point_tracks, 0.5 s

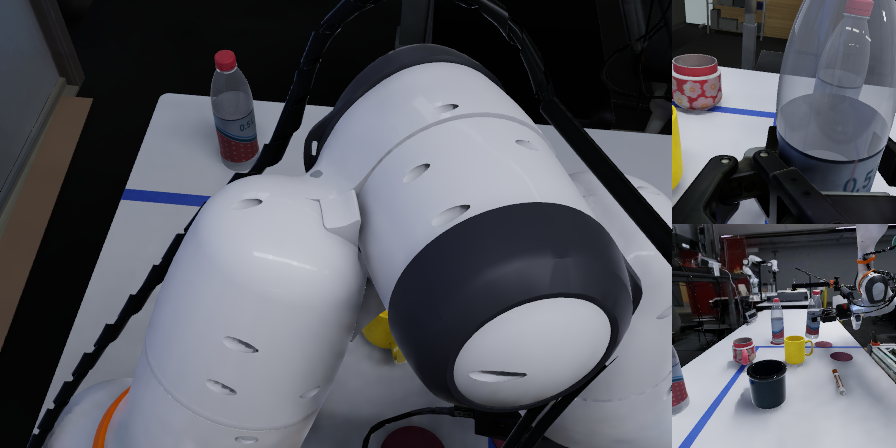R 243 145 885, 14 -68 72, 99 3 -16, 67. Camera 938, 0 -60 -80
0: (540.7, 428.3, 0.798)
1: (497.9, 340.0, 0.892)
2: (570.8, 344.0, 0.878)

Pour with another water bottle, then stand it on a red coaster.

0: (559.1, 476.1, 0.776)
1: (525.0, 384.6, 0.870)
2: (564.4, 388.6, 0.868)
